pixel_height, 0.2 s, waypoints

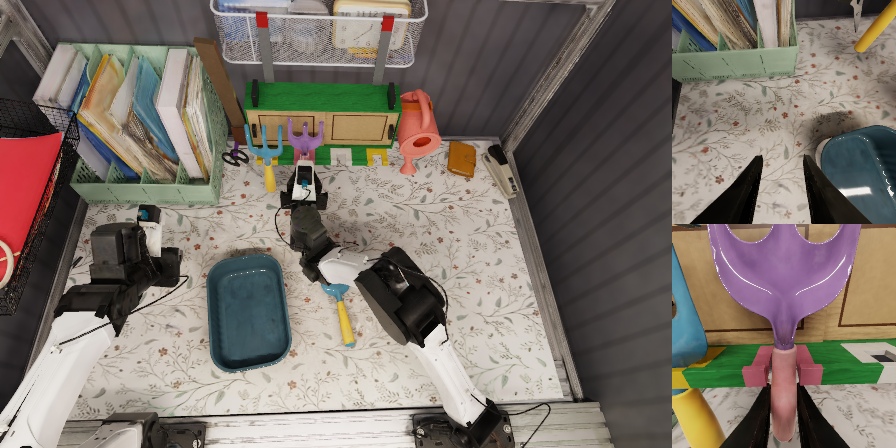R -32 757 535, -2 -7 100, 100 4 2, 23. L -303 760 316, 4 77 64, 100 0 -6, 44. Camera 908, 5 89 46, 100 -5 0

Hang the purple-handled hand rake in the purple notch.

R305176123496500496477 L167255149500500500501
